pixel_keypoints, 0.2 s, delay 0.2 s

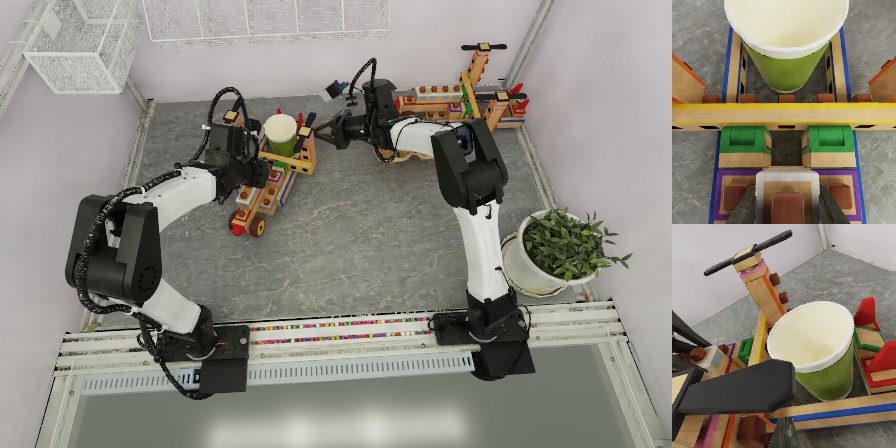R -52 -232 931, -94 3 34, 25 -60 76, 0. L -189 -140 911, 22 -22 95, 96 24 -16, 31. Camera 844, -2 -47 -88

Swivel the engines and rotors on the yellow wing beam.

R523362471476371477479365476 L402422499428417502421415497
